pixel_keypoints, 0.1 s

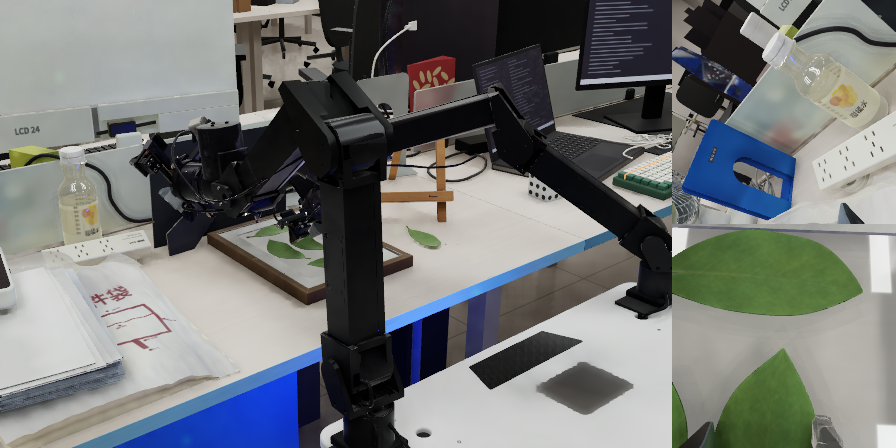R -60 24 1489, -37 59 72, 75 -27 60, 42. L -286 -72 1253, -77 -11 63, 46 59 66, 70. Camera 627, 0 -92 -39

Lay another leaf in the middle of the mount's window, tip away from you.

R490460499454526499477514497 L366439500334459501296400499
